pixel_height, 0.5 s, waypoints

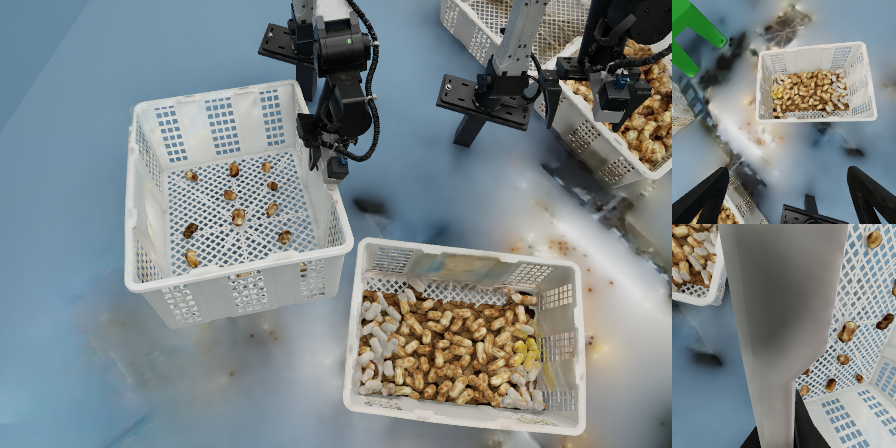R 18 971 424, -22 86 -45, -95 -29 -8, 10. L 416 741 403, 4 77 -64, -99 13 10, 94. Camera 1297, 6 95 30, 100 -6 0

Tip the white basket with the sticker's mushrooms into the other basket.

R319161387483503502490 L583122556500500500500
